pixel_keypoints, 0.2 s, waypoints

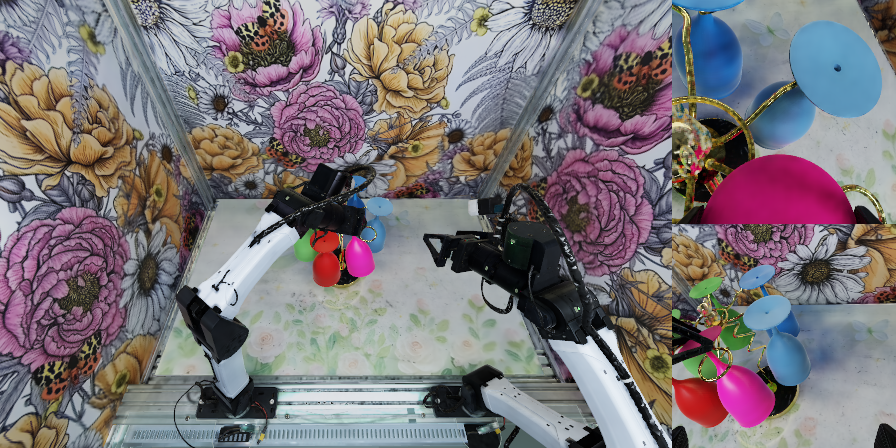R 238 29 620, -43 -38 82, 89 -4 44, 93. L 38 -5 740, 48 11 87, 86 14 -49, 74. Camera 878, 0 -65 -76

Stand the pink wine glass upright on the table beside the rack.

R657560498590522498627517498 L489485473524494487505490463
